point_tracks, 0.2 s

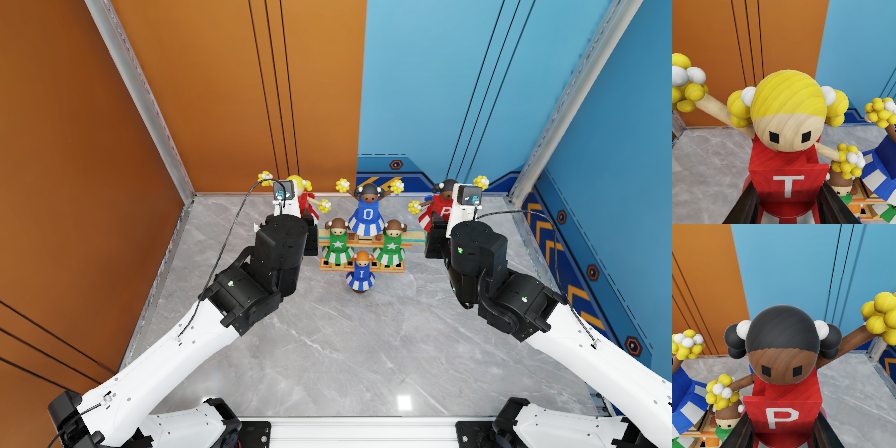R 215 -15 678, 2 -61 79, 100 4 0, 40. L -79 -21 681, 5 -59 81, 100 2 -5, 40. Camera 883, 0 -64 -77
0: (461.6, 258.3, 0.582)
1: (429.9, 216.0, 0.677)
2: (460.3, 217.1, 0.678)
10: (285.7, 253.5, 0.584)
11: (311.2, 213.9, 0.679)
12: (281.1, 213.4, 0.683)

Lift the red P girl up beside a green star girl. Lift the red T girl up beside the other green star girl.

0: (456.6, 253.1, 0.592)
1: (435.4, 212.6, 0.687)
2: (445.4, 212.7, 0.687)
10: (290.1, 248.0, 0.595)
11: (305.5, 209.6, 0.691)
12: (295.6, 209.2, 0.692)
